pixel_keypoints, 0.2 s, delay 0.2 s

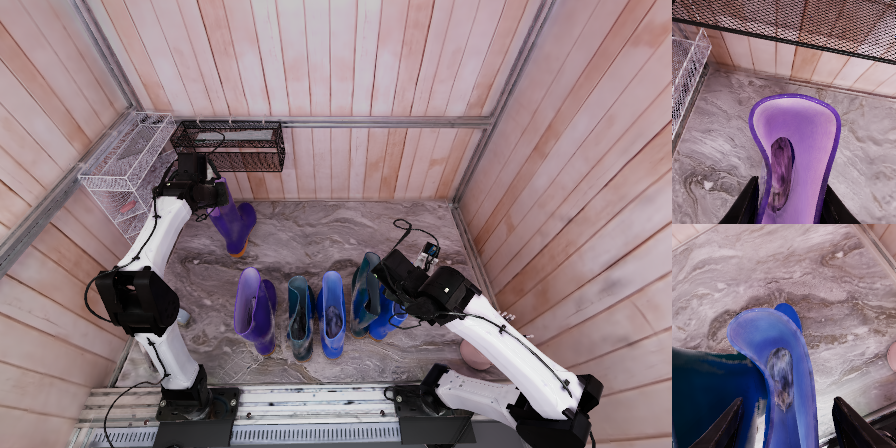R 175 156 693, 13 9 99, 90 41 -16, 60. L -364 -85 884, -6 -7 100, 98 -18 5, 39. Camera 900, 0 -64 -77

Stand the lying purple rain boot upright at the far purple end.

R576607521554588519588610514 L372463529390465524384466527
